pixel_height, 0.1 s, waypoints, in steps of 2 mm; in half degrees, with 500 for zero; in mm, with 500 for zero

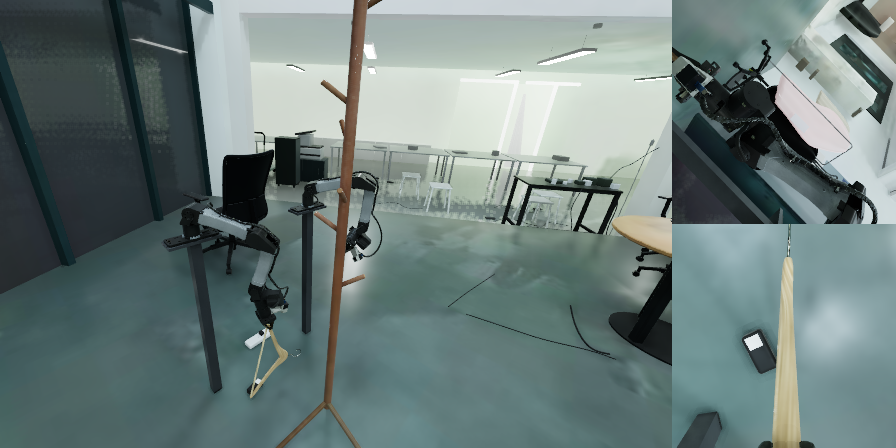R -266 992 1076, 18 97 13, 59 0 -81, 12. L 55 714 1314, -47 32 -82, 47 -70 -54, 59. Camera 1417, 2 38 92, 100 -5 0

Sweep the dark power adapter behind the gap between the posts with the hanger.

R270322212506502498488 L340254352500500501501
